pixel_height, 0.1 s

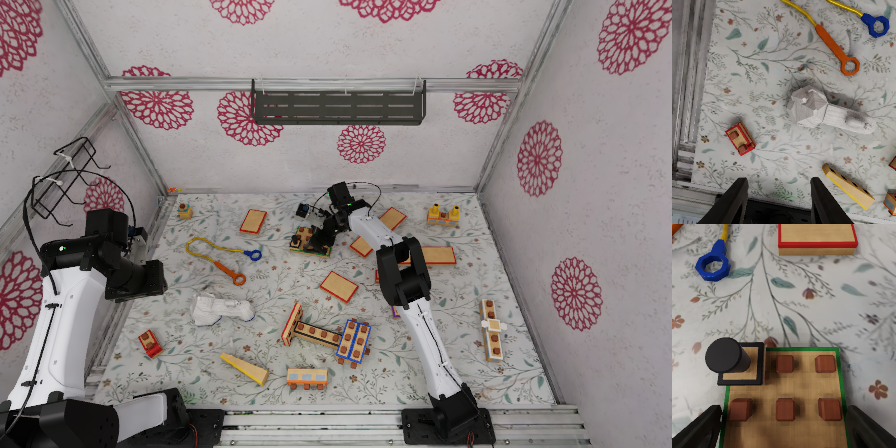R -92 856 648, -69 71 15, 21 0 98, 91. L -416 666 366, -6 95 29, 98 0 20, 45. Camera 890, -1 77 63, 100 1 0

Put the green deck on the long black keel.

R311237033500500499501 L153288223500500500501
